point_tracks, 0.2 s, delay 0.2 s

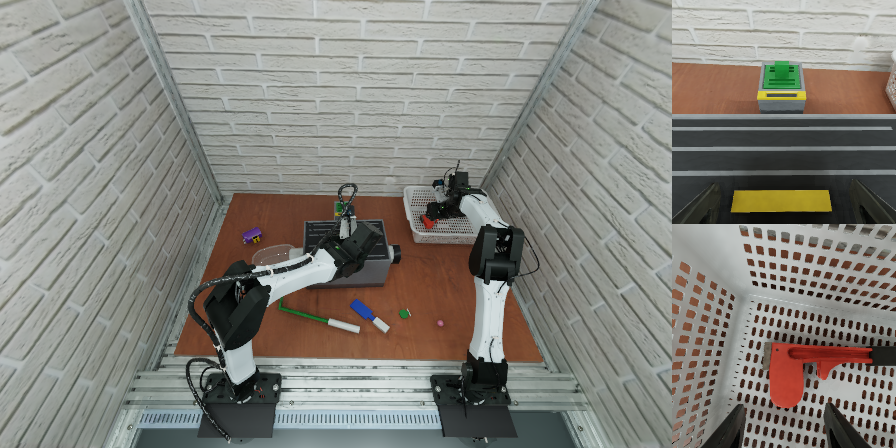R 390 -39 1067, -10 19 98, 98 -12 13, 56. L 34 33 847, -4 -33 94, 100 -3 3, 89. Camera 865, 2 -65 -76
0: (450.1, 206.7, 0.950)
1: (425.4, 215.4, 1.063)
2: (443.4, 213.1, 1.072)
10: (350.2, 250.9, 0.734)
11: (364.1, 234.0, 0.848)
12: (329.4, 235.2, 0.845)

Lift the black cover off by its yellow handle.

0: (450.1, 206.7, 0.950)
1: (425.4, 215.4, 1.062)
2: (443.4, 213.1, 1.072)
10: (349.2, 252.3, 0.746)
11: (363.1, 236.1, 0.862)
12: (328.8, 236.8, 0.858)
